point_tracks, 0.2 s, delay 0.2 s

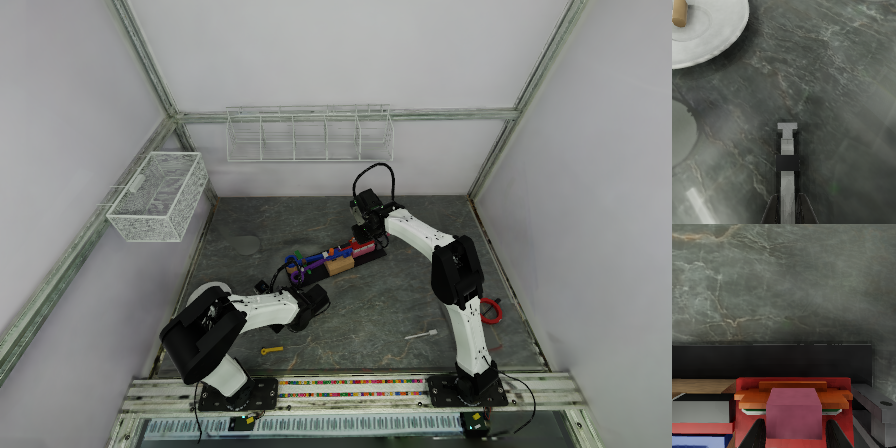R 96 44 976, -17 28 95, 91 -32 26, 35. L -198 262 850, -56 9 82, 63 -60 50, 11. Camera 871, 1 -64 -77
0: (372.4, 227.1, 0.862)
1: (355.8, 238.7, 0.969)
2: (369.4, 233.6, 0.983)
10: (288.6, 314.8, 0.751)
11: (276.2, 304.0, 0.857)
12: (268.8, 311.4, 0.842)

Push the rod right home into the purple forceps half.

0: (375.2, 223.3, 0.834)
1: (357.3, 234.7, 0.941)
2: (371.2, 229.6, 0.955)
10: (288.6, 314.7, 0.751)
11: (276.0, 304.1, 0.857)
12: (268.8, 311.2, 0.842)
